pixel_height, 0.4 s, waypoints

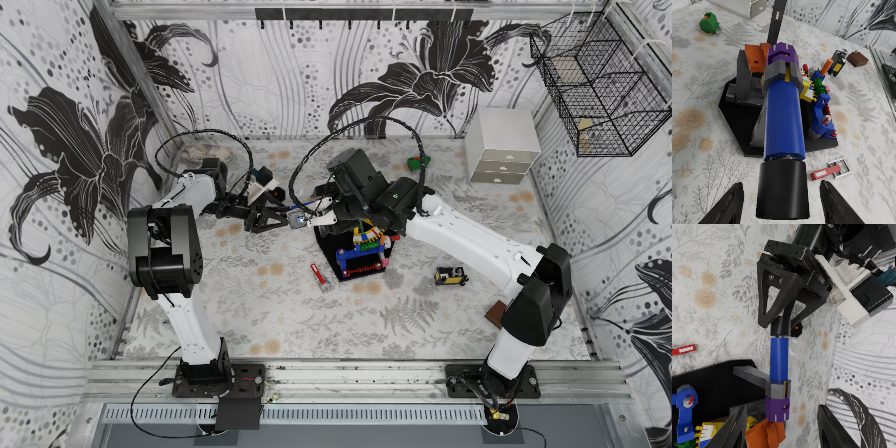R -40 653 436, -58 70 42, -22 -63 75, 50. L -140 765 489, 89 45 6, 20 -29 -94, 51. Camera 903, -1 86 52, 100 1 0

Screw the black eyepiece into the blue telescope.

R319207250500500500501 L282212147504500500501
